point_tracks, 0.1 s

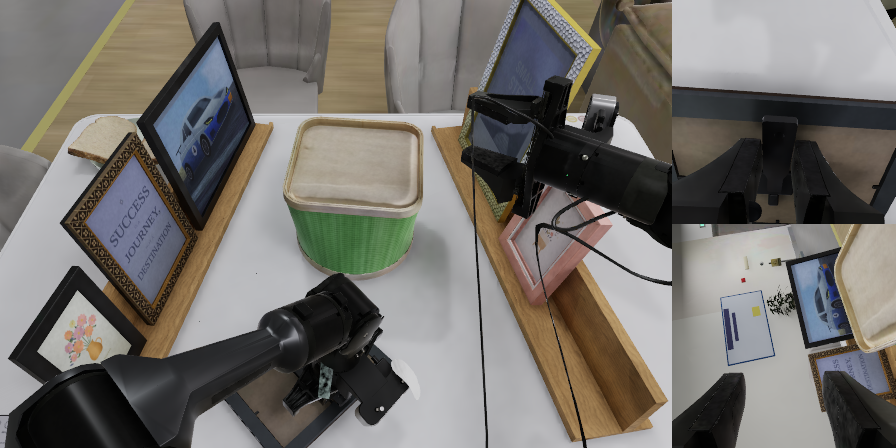R 159 -105 563, -72 -42 56, 0 80 60, 48. L -7 220 688, -7 60 79, -72 52 -46, 17. Camera 706, -1 -67 -75
0: (584.3, 168.3, 0.496)
1: (483.3, 101.2, 0.543)
2: (473.0, 156.9, 0.584)
10: (336.8, 349.6, 0.593)
11: (321.1, 394.3, 0.680)
12: (340.5, 376.4, 0.696)

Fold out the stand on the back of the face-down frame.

0: (584.4, 168.4, 0.496)
1: (483.5, 101.2, 0.543)
2: (473.0, 156.9, 0.584)
10: (329.9, 331.8, 0.594)
11: (329.8, 383.0, 0.678)
12: (338.3, 371.4, 0.688)
